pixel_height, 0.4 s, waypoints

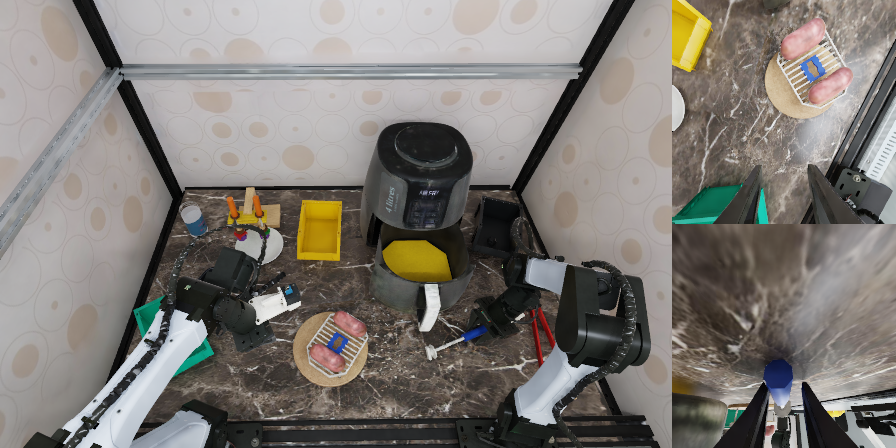R 349 867 352, -38 91 -17, 39 -1 -92, 34. L -139 722 305, 33 93 19, 43 4 -90, 47. Camera 884, 0 78 63, 100 -1 0

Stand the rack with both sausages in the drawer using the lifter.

R475335017499500500501 L234317175504432497501
